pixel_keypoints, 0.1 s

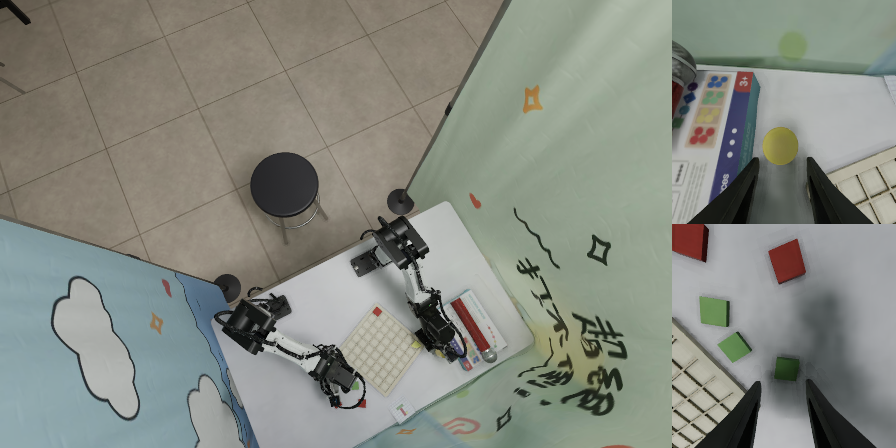R -17 479 1250, 8 44 90, -97 22 -2, 46. L 340 409 1257, 35 76 56, -86 50 -14, 49. Camera 1358, 0 -25 -97

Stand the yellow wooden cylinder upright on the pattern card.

R491710500505711500484720500 L598657496597701491616681492
